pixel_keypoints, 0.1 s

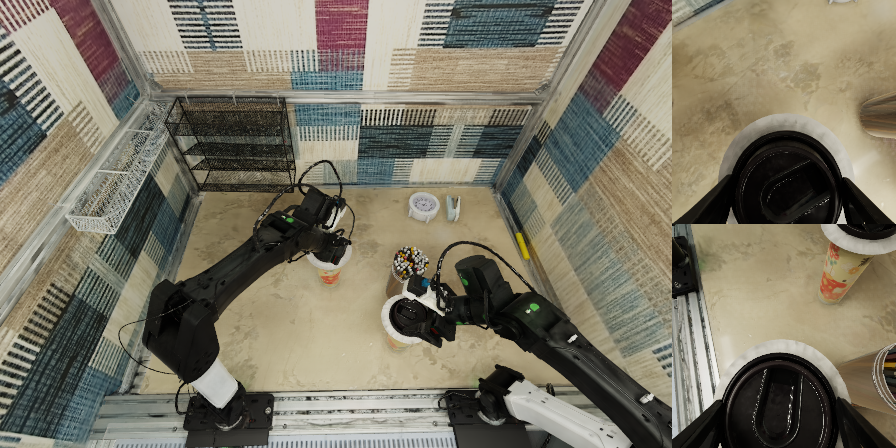R 173 200 706, -69 25 68, 33 -73 60, 82. L -18 52 823, 29 16 94, 85 42 -33, 82. Camera 872, 0 -62 -78

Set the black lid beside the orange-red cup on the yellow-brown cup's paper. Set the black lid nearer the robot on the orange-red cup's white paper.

R638618452578652463588595459 L471512443509535448472507454
